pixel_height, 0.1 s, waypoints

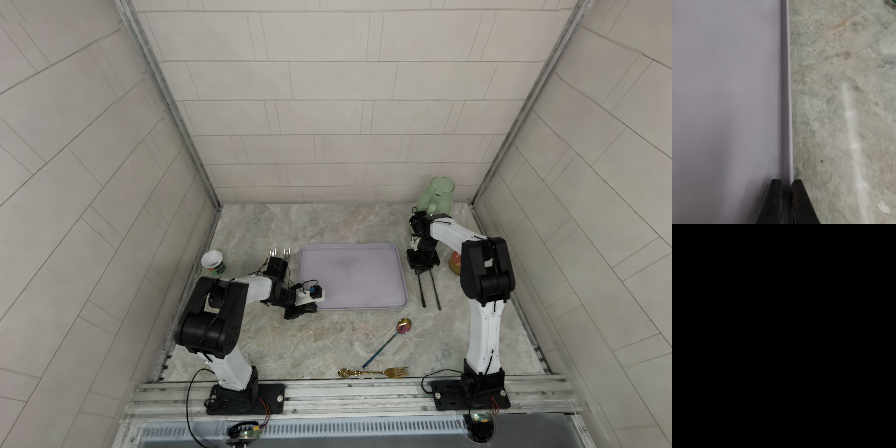R 305 874 515, 1 100 -9, -100 1 -2, 5. L -68 870 372, 71 70 2, 1 2 -100, 7. Camera 891, 1 76 65, 100 -1 0

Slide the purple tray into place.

R418272017500500500495 L312309019496499501493
